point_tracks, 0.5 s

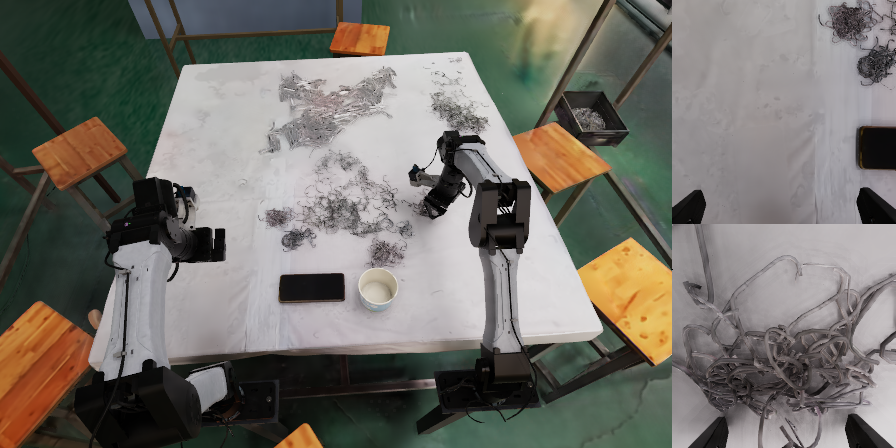R 303 -47 1064, -1 55 83, 64 -63 43, 72. L -290 54 775, -1 16 99, 100 -6 2, 94. Camera 868, -2 -57 -82
0: (450.0, 181.3, 0.964)
1: (430.7, 217.7, 1.044)
2: (447.1, 198.4, 1.083)
10: (176.5, 243.3, 0.656)
11: (227.3, 247.6, 0.776)
12: (173.7, 250.6, 0.774)

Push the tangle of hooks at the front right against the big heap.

0: (445.6, 183.6, 0.978)
1: (424.0, 217.8, 1.060)
2: (440.3, 199.1, 1.100)
10: (176.7, 243.4, 0.656)
11: (227.5, 247.6, 0.776)
12: (173.7, 250.8, 0.774)
